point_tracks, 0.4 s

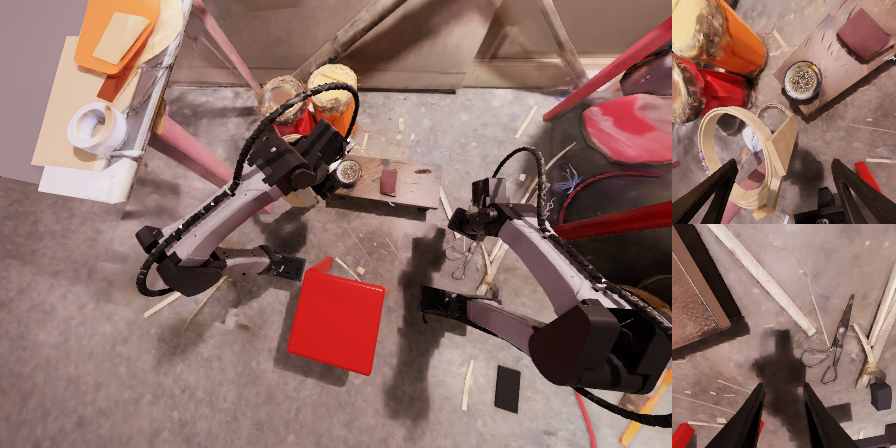R 403 10 656, 17 11 98, 86 47 -20, 40. L -41 -149 563, 12 -27 96, 64 76 13, 93. Camera 730, -11 -19 -98
0: (476.4, 222.9, 0.539)
1: (448.7, 222.7, 0.662)
2: (466.5, 231.3, 0.650)
10: (311.6, 172.3, 0.449)
11: (334.2, 187.2, 0.571)
12: (308.6, 155.7, 0.556)

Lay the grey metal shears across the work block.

0: (495.4, 238.9, 0.531)
1: (464.6, 233.6, 0.654)
2: (482.4, 243.2, 0.643)
10: (311.7, 172.4, 0.449)
11: (334.2, 187.3, 0.571)
12: (308.6, 155.7, 0.556)
